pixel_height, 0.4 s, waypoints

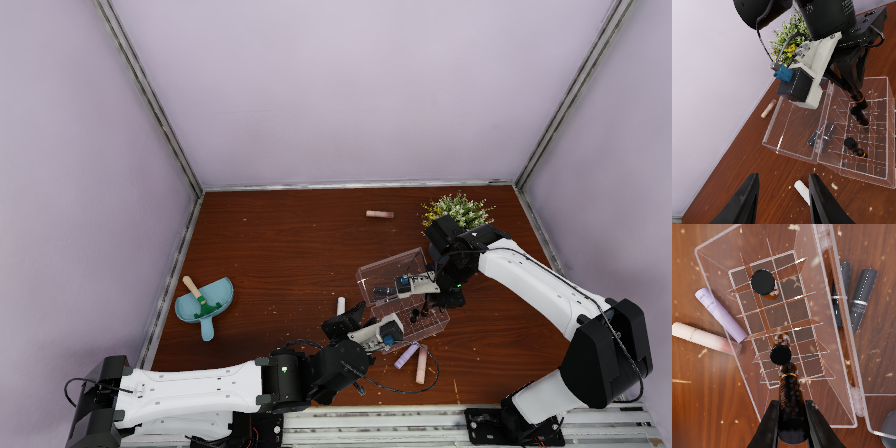R 205 753 362, -24 97 -3, -9 1 100, 18. L 45 647 286, 47 32 82, 53 64 -55, 37. Camera 868, -2 78 63, 100 2 0

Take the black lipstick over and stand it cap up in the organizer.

R428303099500501500482 L366314220500500500501
